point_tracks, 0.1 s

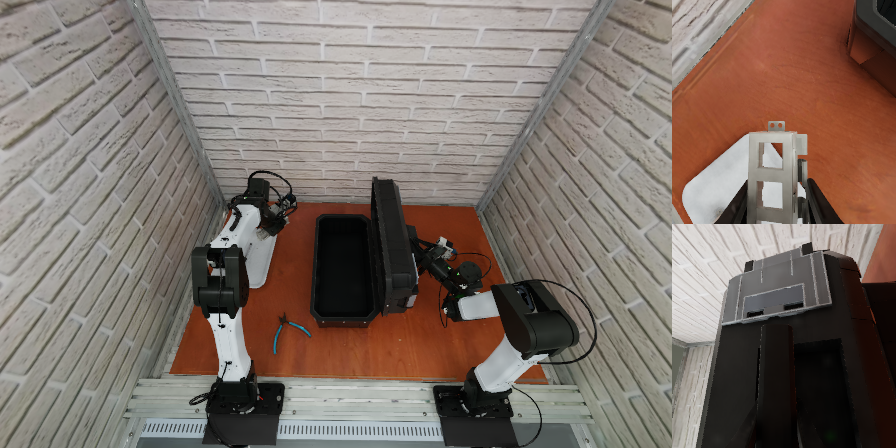R 239 57 839, -61 -69 39, -24 63 74, 22. L -210 1 963, 13 19 97, 73 65 -22, 37. Camera 884, 2 -64 -77
0: (442.0, 271.3, 0.792)
1: (415.5, 238.2, 0.823)
2: (409.5, 246.1, 0.854)
10: (264.5, 217.2, 0.846)
11: (282.9, 229.5, 0.957)
12: (272.2, 219.2, 0.969)

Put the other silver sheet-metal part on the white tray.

0: (441.9, 271.1, 0.792)
1: (413.8, 240.2, 0.831)
2: (411.0, 244.0, 0.846)
10: (257.9, 221.3, 0.851)
11: (270.6, 226.8, 0.969)
12: (265.9, 224.1, 0.971)
